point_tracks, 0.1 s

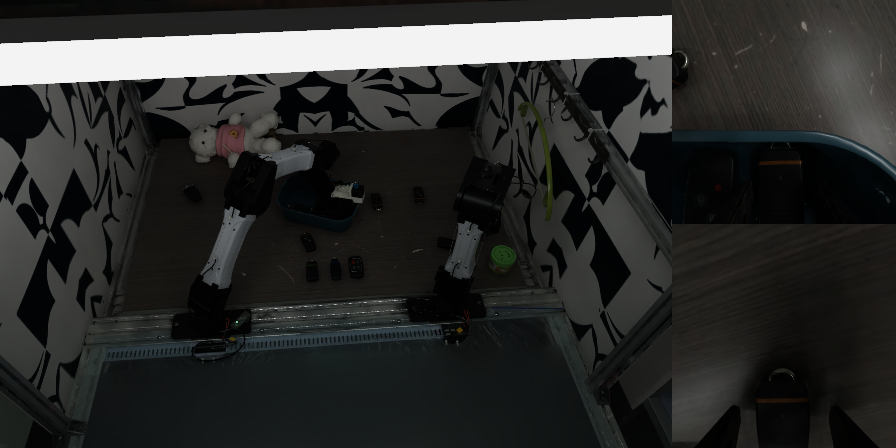R 412 20 1466, 3 53 85, 98 16 -13, 60. L 17 -28 1488, 47 70 54, -31 71 -64, 43. Camera 1138, 0 -66 -75
0: (485.0, 208.2, 1.365)
1: (462.1, 228.8, 1.471)
2: (489.7, 233.1, 1.461)
10: (322.2, 184.9, 1.423)
11: (338.6, 221.8, 1.468)
12: (344.9, 207.3, 1.508)

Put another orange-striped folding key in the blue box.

0: (485.0, 208.2, 1.365)
1: (469.4, 229.9, 1.469)
2: (482.2, 231.9, 1.464)
10: (321.2, 179.5, 1.403)
11: (337.5, 217.4, 1.447)
12: (343.6, 203.0, 1.488)
